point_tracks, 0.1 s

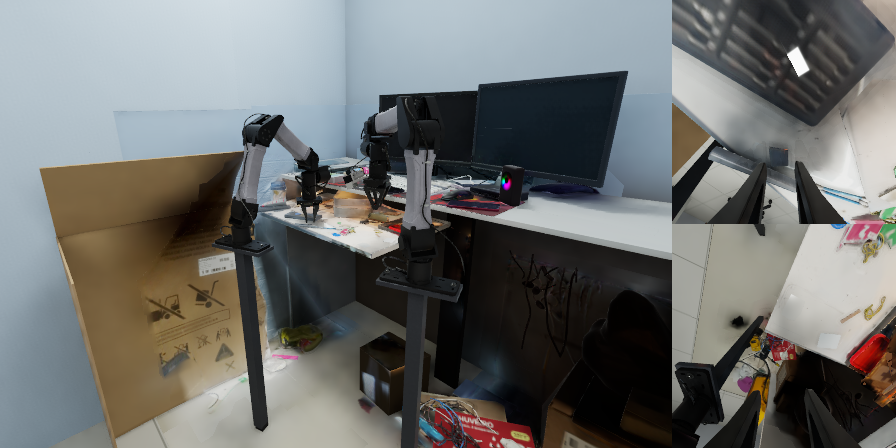R 133 -65 1138, 0 95 31, 40 -29 87, 42. L -107 -20 1442, 1 95 31, 99 -6 14, 27. Camera 450, -2 -95 -31
0: (378.3, 167.1, 1.101)
1: (374.0, 206.4, 1.111)
2: (379.6, 201.9, 1.165)
10: (309.0, 190.6, 1.405)
11: (315.8, 218.9, 1.445)
12: (304.4, 219.6, 1.439)

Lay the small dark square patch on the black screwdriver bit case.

0: (378.3, 167.1, 1.100)
1: (374.0, 206.4, 1.111)
2: (379.6, 201.8, 1.165)
10: (308.6, 193.4, 1.412)
11: (315.3, 221.5, 1.451)
12: (304.0, 222.2, 1.444)
